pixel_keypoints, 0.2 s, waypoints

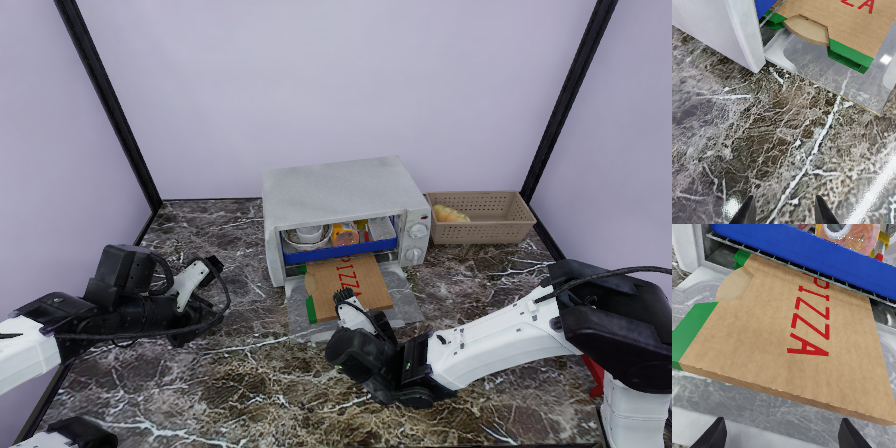R 40 195 707, -20 -24 95, 90 -42 8, 63. L -229 166 661, 51 19 84, 72 45 -53, 34. Camera 684, -2 -75 -66

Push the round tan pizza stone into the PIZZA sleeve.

R542719505504664500547652506 L317634499386647497369620502
